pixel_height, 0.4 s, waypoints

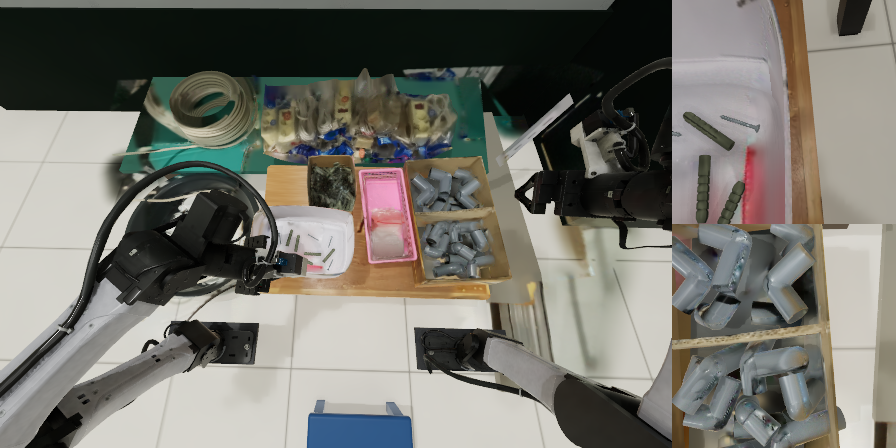R 361 409 207, 0 88 47, 100 1 -3, 92. L -97 516 96, 66 75 -1, -9 6 -99, 3. Camera 724, -1 94 35, 100 1 0

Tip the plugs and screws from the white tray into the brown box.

R549194315 L289261229513503510499
